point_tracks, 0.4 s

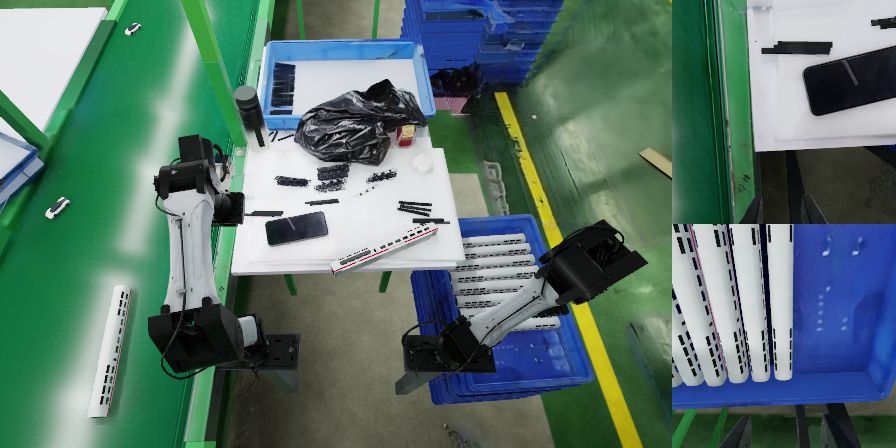R 533 222 1007, -5 52 85, 4 85 -52, 42. L -234 -13 823, 1 23 97, 100 1 -1, 24. Camera 921, -1 -49 -87
0: (557.7, 289.7, 0.905)
1: (529.2, 295.0, 1.023)
2: (536.5, 317.2, 0.991)
10: (212.2, 202.9, 0.706)
11: (240.3, 218.2, 0.823)
12: (220.5, 218.0, 0.823)

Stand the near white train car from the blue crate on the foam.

0: (539.9, 304.0, 1.001)
1: (517.6, 305.9, 1.121)
2: (524.0, 327.0, 1.090)
10: (212.3, 202.9, 0.706)
11: (240.3, 218.2, 0.823)
12: (220.6, 218.0, 0.824)
